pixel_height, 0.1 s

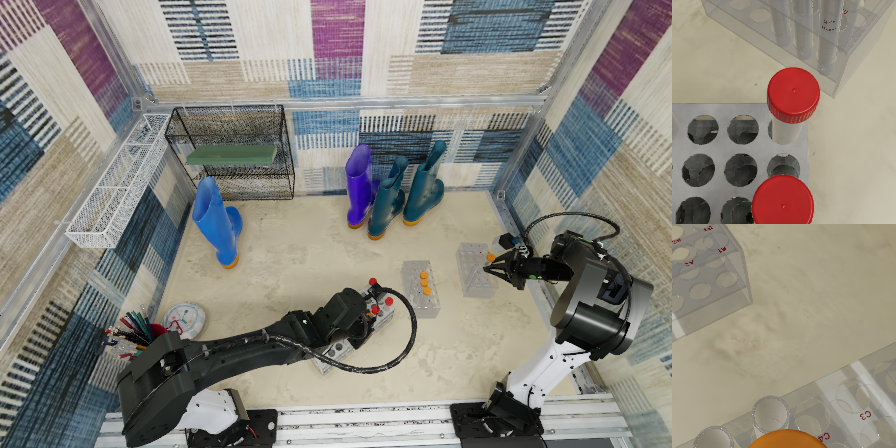R 416 775 468, -69 59 41, 51 0 86, 14. L 71 759 319, 58 67 46, 61 1 -79, 20. Camera 887, -1 78 63, 100 1 0

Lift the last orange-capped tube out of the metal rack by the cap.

R487270088498501496496 L368314140499500501497
